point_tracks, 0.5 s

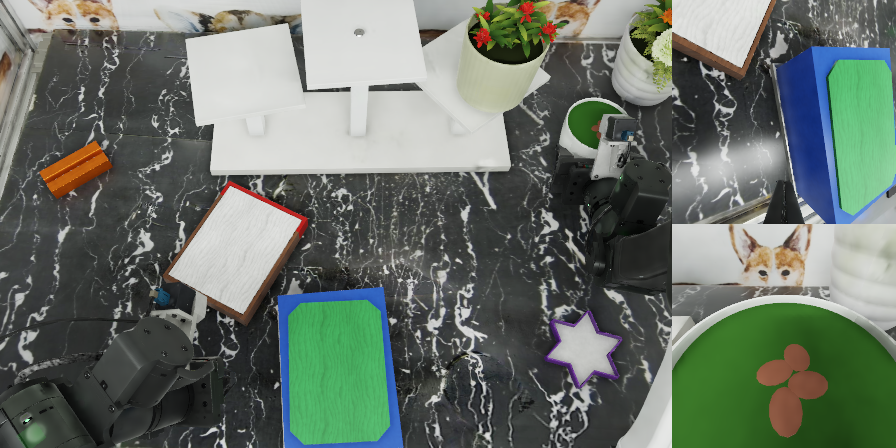R 387 -112 960, 3 -69 72, 100 2 -2, 78. L -128 180 722, 47 4 88, 88 -12 -46, 0. Camera 836, -1 -44 -90
0: (608.8, 203.7, 0.873)
1: (554.6, 151.2, 0.961)
2: (619.0, 152.4, 0.959)
10: (150.6, 400.9, 0.617)
11: (233.2, 378.9, 0.718)
12: (219.5, 379.0, 0.727)

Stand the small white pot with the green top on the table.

0: (608.5, 205.6, 0.874)
1: (557.7, 153.2, 0.962)
2: (614.9, 154.4, 0.960)
10: (150.5, 401.0, 0.616)
11: (233.0, 379.1, 0.718)
12: (219.3, 379.2, 0.727)
